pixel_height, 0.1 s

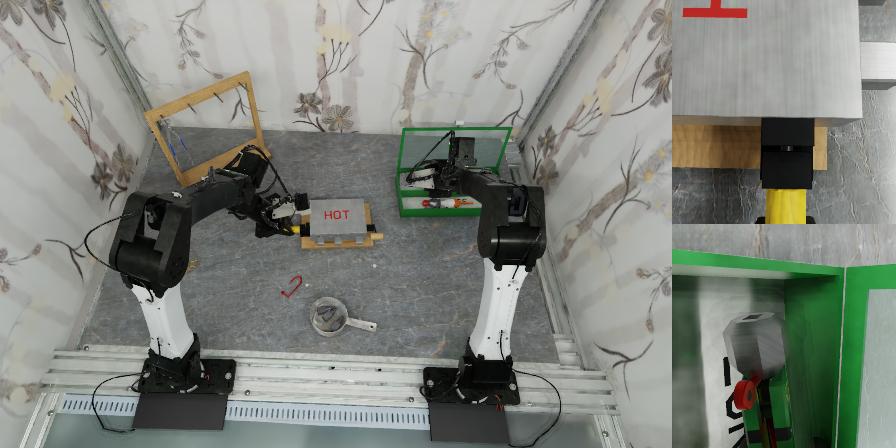R 271 870 694, -25 76 60, -3 -63 78, 26. L -106 842 503, 57 82 3, 5 0 -100, 16. Camera 903, 1 85 53, 100 -1 0

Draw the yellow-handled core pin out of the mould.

R426180034498500500499 L289229061500500500484
